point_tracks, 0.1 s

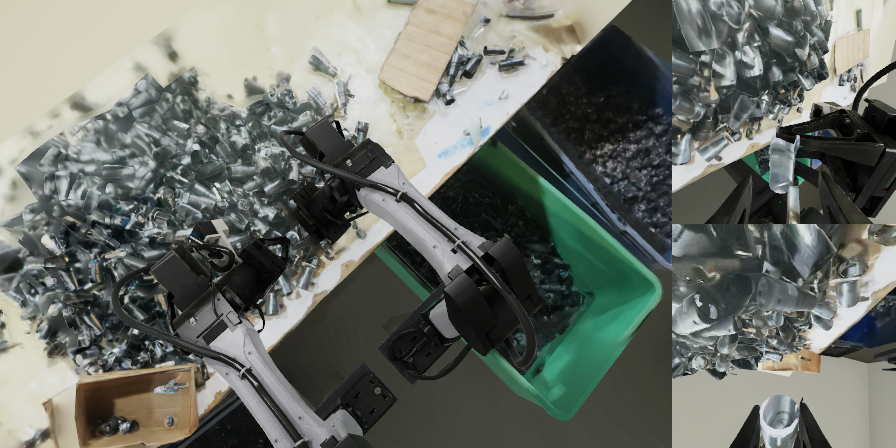R -74 25 858, -60 53 60, 68 73 3, 24. L -97 47 822, 41 -44 80, 50 -62 -60, 46. Camera 993, 0 -21 -98
0: (334.2, 199.2, 0.786)
1: (283.8, 228.9, 0.857)
2: (301.5, 247.7, 0.859)
10: (235.4, 292.7, 0.726)
11: (285.9, 240.2, 0.802)
12: (268.5, 264.0, 0.842)

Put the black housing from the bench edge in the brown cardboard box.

0: (334.5, 199.1, 0.784)
1: (284.7, 229.7, 0.855)
2: (300.5, 246.5, 0.857)
10: (238.0, 290.3, 0.733)
11: (287.5, 238.6, 0.810)
12: (270.3, 262.8, 0.849)
